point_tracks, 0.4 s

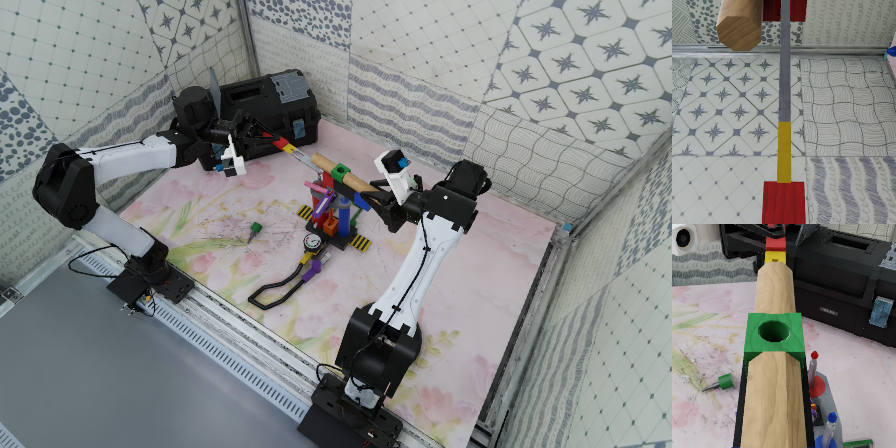R 69 -65 782, -73 -34 60, 64 -64 42, 24. L -139 -192 901, 98 16 -10, 0 55 84, 14. Camera 964, 0 -55 -84
0: (423.0, 210.6, 0.710)
1: (364.1, 198.3, 0.773)
2: (377.5, 184.7, 0.791)
10: (224.8, 132.9, 0.913)
11: (275.8, 145.3, 0.915)
12: (274.0, 134.6, 0.887)

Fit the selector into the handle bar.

0: (423.0, 210.6, 0.710)
1: (367.9, 194.5, 0.778)
2: (373.9, 188.3, 0.786)
10: (226.1, 134.6, 0.908)
11: (277.3, 144.4, 0.905)
12: (276.2, 138.0, 0.888)
